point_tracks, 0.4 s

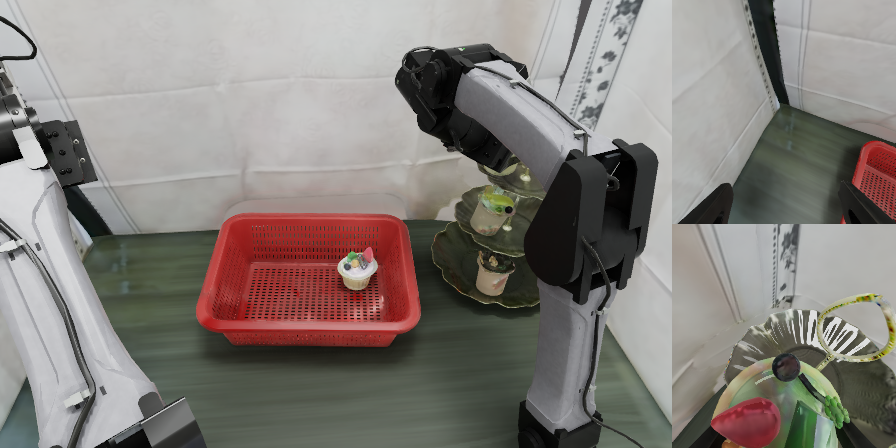R 269 -123 733, 72 13 68, 55 49 -67, 60. L -351 -66 526, -41 -7 91, 87 -31 37, 75. Camera 679, 0 -76 -65
0: (462.7, 128.0, 0.651)
1: (482.3, 139.2, 0.760)
2: (521.9, 157.8, 0.706)
10: (10.0, 161.3, 0.417)
11: (79.9, 156.6, 0.543)
12: (-11.6, 178.4, 0.508)

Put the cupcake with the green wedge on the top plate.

0: (469.4, 128.3, 0.647)
1: (496.5, 141.2, 0.744)
2: (515.7, 151.6, 0.719)
10: (10.1, 161.2, 0.417)
11: (80.1, 156.5, 0.544)
12: (-11.9, 178.5, 0.508)
